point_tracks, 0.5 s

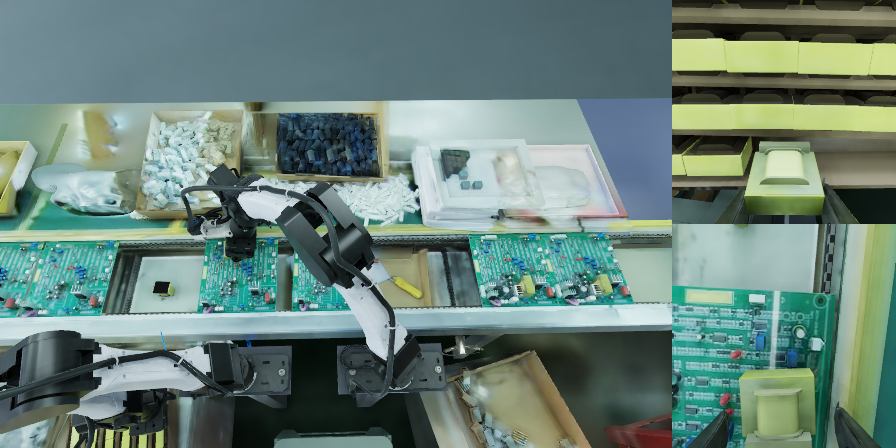R -241 53 943, -36 48 80, -10 -87 48, 64. L -417 438 911, -15 50 85, -18 -86 48, 43. Camera 872, 1 -48 -88
0: (245.2, 221.7, 0.848)
1: (236.0, 261.9, 0.923)
2: (236.9, 230.5, 0.964)
10: (143.3, 406.3, 0.808)
11: (157.8, 397.3, 0.926)
12: (156.9, 426.6, 0.896)

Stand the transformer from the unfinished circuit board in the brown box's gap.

0: (244.9, 222.3, 0.850)
1: (236.1, 262.8, 0.924)
2: (236.4, 231.3, 0.965)
10: (144.0, 406.6, 0.809)
11: (159.0, 407.1, 0.916)
12: (158.6, 416.4, 0.907)
